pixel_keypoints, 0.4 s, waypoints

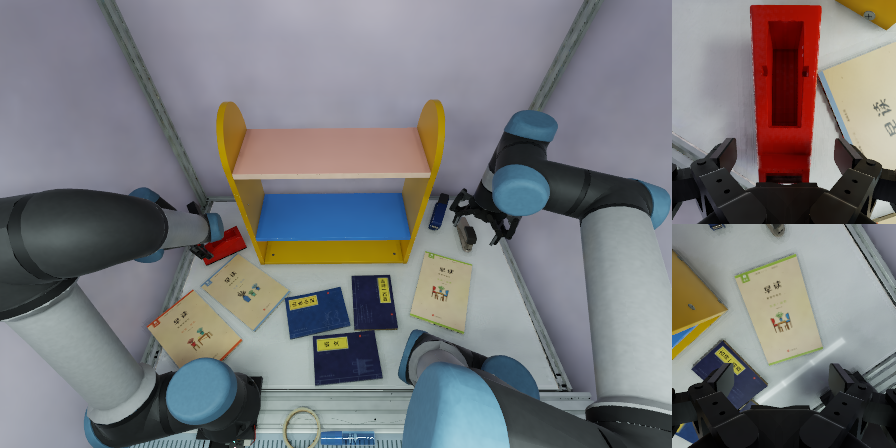R 339 20 737, 0 66 75, 76 49 -42, 85. L -444 79 1030, 24 50 83, 52 65 -54, 85. Camera 898, -1 -64 -77

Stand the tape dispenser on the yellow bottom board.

R656459500 L352521520381560520371529518
